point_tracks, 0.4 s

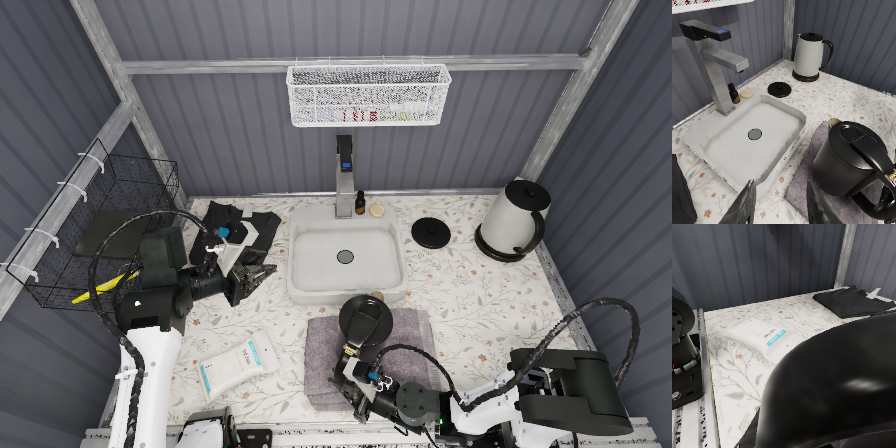R -2 318 739, -88 -24 41, 46 -68 57, 19. L -133 73 676, 76 -20 61, 59 60 -54, 37. Camera 888, -1 -64 -77
0: (389.6, 402.8, 0.689)
1: (330.9, 385.7, 0.728)
2: (339.4, 368.4, 0.750)
10: (203.2, 281.2, 0.602)
11: (273.3, 272.7, 0.661)
12: (258.9, 252.9, 0.691)

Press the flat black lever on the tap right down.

0: (390.2, 403.9, 0.695)
1: (334.5, 383.6, 0.743)
2: (338.9, 374.7, 0.754)
10: (203.2, 281.2, 0.602)
11: (273.2, 272.7, 0.661)
12: (258.9, 252.9, 0.691)
